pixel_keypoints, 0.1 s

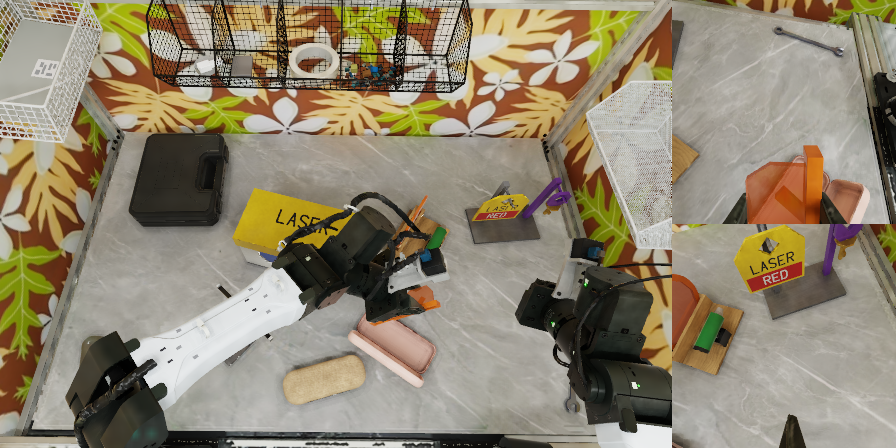R 331 103 651, 10 -30 95, 97 26 -2, 0. L 133 124 661, 78 35 53, 3 81 -58, 37. Camera 834, 1 -46 -89

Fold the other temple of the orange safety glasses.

R746634493705576495717580494 L534590504581645519582603503
